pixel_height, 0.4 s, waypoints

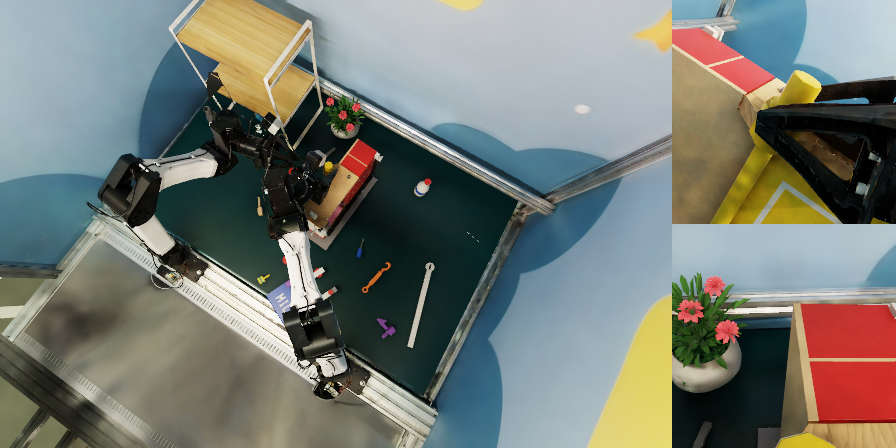R -22 795 325, 60 31 74, 78 -5 -62, 41. L -118 802 354, 95 3 -32, -26 -48 -84, 30. Camera 1007, 1 98 21, 100 -1 0

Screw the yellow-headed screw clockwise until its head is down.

R323164238506456503501 L292160204500500500501
